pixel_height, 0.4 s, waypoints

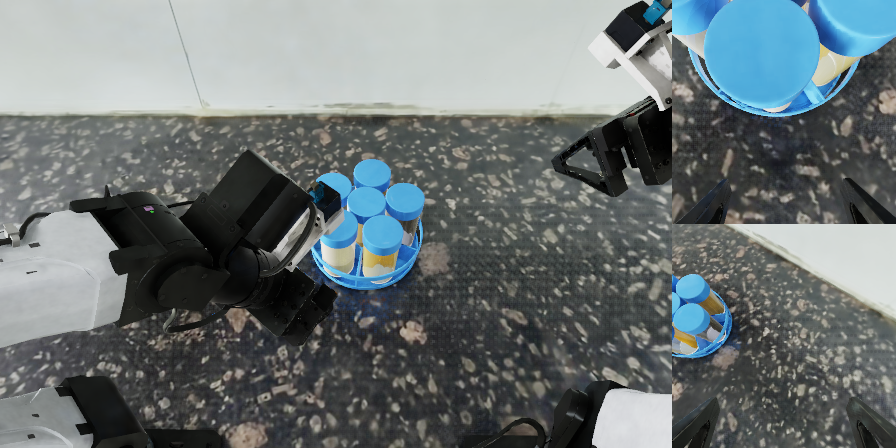R 269 351 358, -38 75 54, 83 1 56, 94. L -49 485 260, 33 88 35, 74 -1 -67, 82. Camera 547, -1 81 59, 100 1 0

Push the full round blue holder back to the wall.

R595144197500500500500 L308283049507495495513
